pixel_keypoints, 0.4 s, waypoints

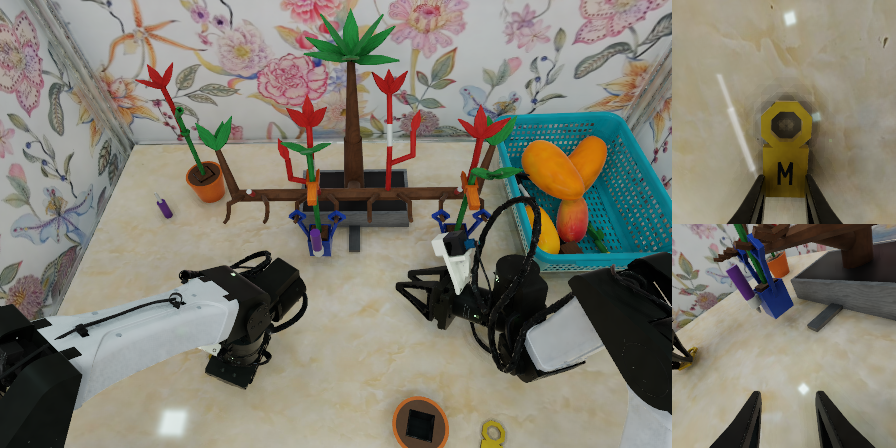R 127 100 733, -82 -24 53, 58 -37 73, 35. L -158 227 700, -21 53 82, 32 -76 57, 29. Camera 710, -5 -59 -80

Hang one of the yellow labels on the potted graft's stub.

R642621500565598497581574503 L376583400395594426374625442
